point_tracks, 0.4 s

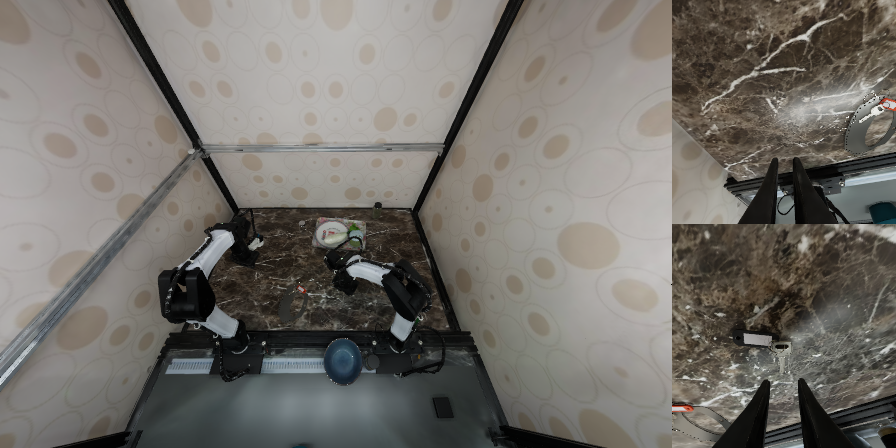R 39 300 874, 0 65 76, 85 41 -34, 31. L -373 182 846, 0 66 76, 95 24 -20, 14. Camera 903, 0 -64 -77
0: (345.8, 278.7, 0.783)
1: (339.9, 287.2, 0.883)
2: (349.6, 293.1, 0.866)
10: (240.9, 250.5, 0.756)
11: (254.3, 266.7, 0.843)
12: (247.7, 264.5, 0.850)

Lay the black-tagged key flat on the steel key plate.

0: (345.3, 282.3, 0.799)
1: (339.7, 290.3, 0.899)
2: (349.0, 296.2, 0.881)
10: (240.9, 250.5, 0.756)
11: (254.4, 266.8, 0.843)
12: (247.5, 264.5, 0.850)
